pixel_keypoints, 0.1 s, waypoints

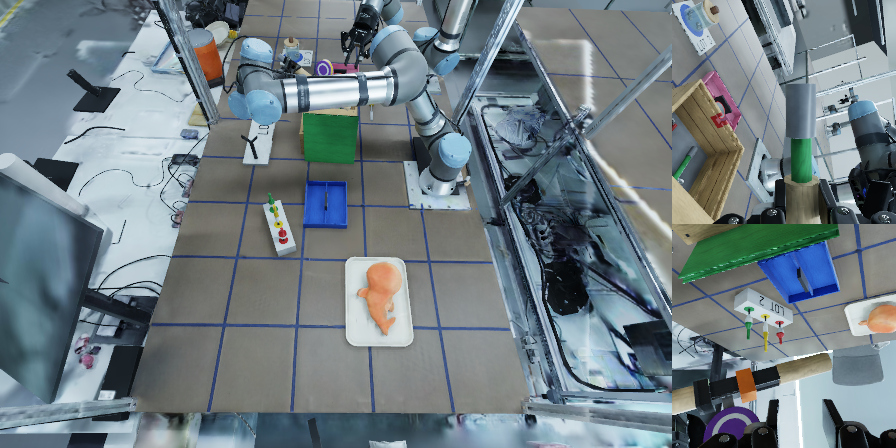R 53 -553 998, -34 94 9, 92 35 -17, 30. L -138 -526 995, 39 -66 64, 38 -52 -76, 24. Camera 1014, 3 -48 -87

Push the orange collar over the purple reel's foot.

R528208500508257500524263499 L435264456456257489452264467
